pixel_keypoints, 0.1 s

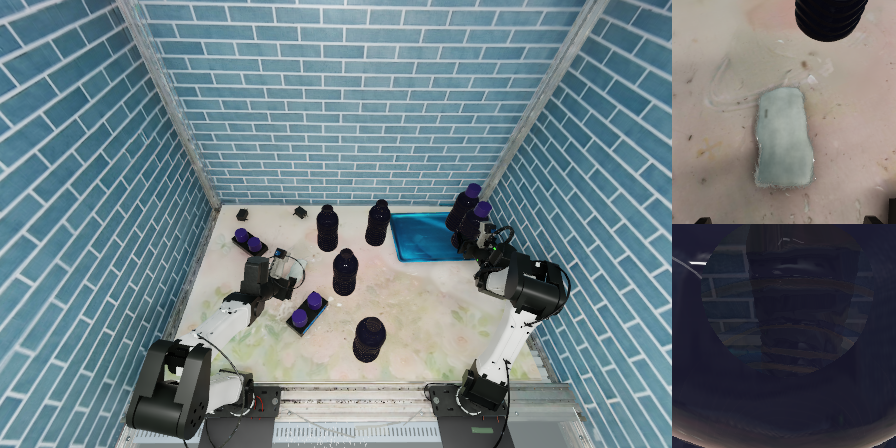R 495 39 1018, -9 -66 75, 100 -5 8, 73. L -167 173 891, 28 -10 96, 93 28 -24, 72. Camera 882, 2 -65 -76

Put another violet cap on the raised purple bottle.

R647554509625518509640517505 L429593510463581507435566508
